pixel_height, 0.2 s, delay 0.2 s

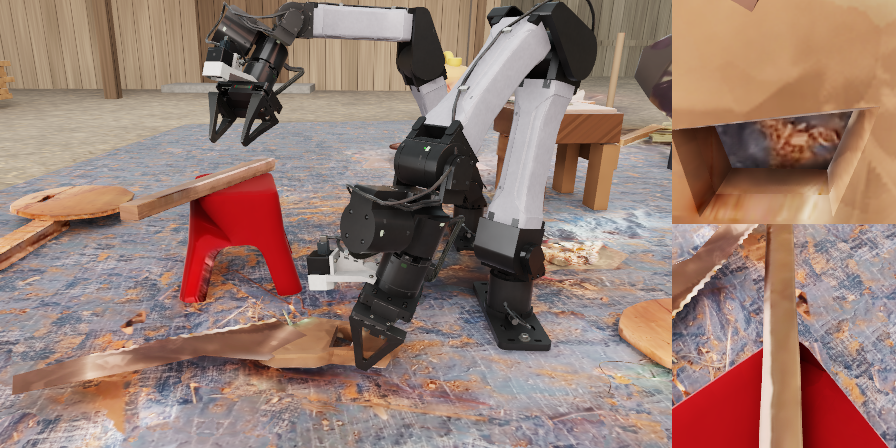R -174 138 885, -32 70 -64, -90 -1 44, 60. L 46 361 613, -31 95 8, 28 1 96, 84. Camera 384, 0 31 95, 100 0 0

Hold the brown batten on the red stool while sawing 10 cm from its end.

R230136245500500500501 L373342019504500500460
